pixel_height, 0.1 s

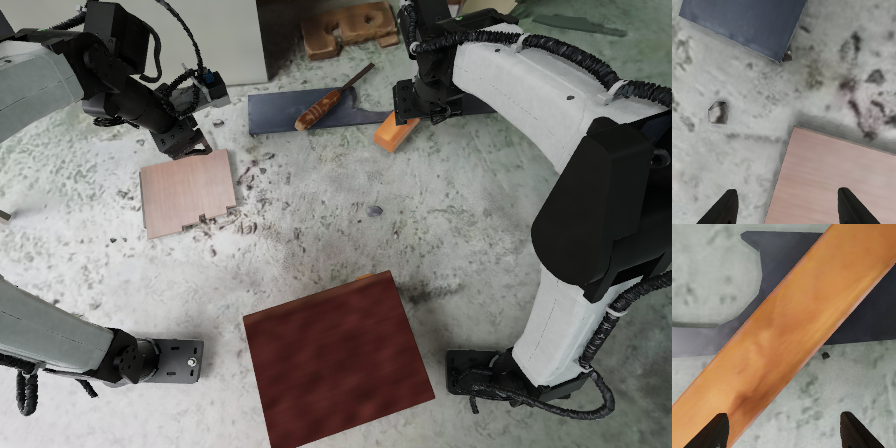R 160 522 370, 13 94 32, 99 -16 5, 66. L -266 514 315, 22 96 18, 51 5 -86, 60. Camera 597, -1 96 27, 100 1 0

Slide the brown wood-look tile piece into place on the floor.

R417111095499483504499 L178150091494508502501
